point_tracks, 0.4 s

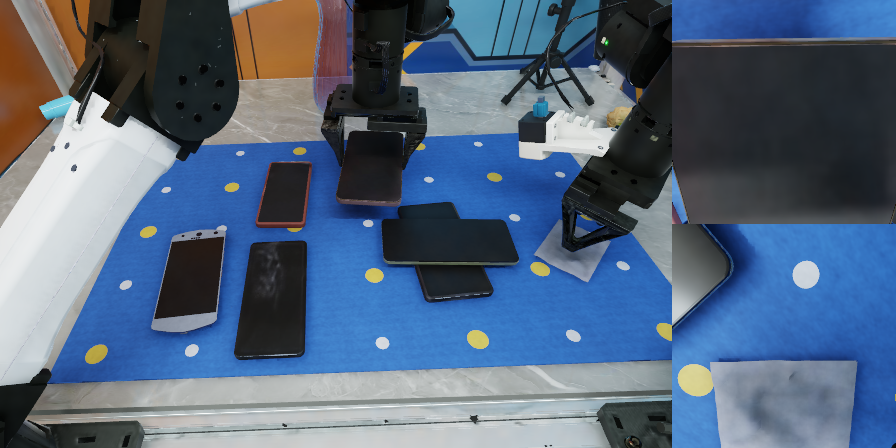R 292 -8 472, -7 66 75, 66 -53 53, 93. L 50 -90 552, 2 73 69, 99 7 -11, 82. Camera 392, -3 -72 -70
0: (656.4, 132.0, 0.382)
1: (570.4, 244.9, 0.443)
2: (603.3, 193.3, 0.502)
10: (376.9, 70.3, 0.470)
11: (410.7, 159.7, 0.547)
12: (335.7, 155.6, 0.558)

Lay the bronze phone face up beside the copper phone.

0: (648.0, 144.2, 0.390)
1: (564.3, 253.5, 0.450)
2: (596.9, 201.5, 0.511)
10: (355.0, 79.6, 0.507)
11: (385.0, 163.6, 0.582)
12: (323.8, 156.3, 0.598)
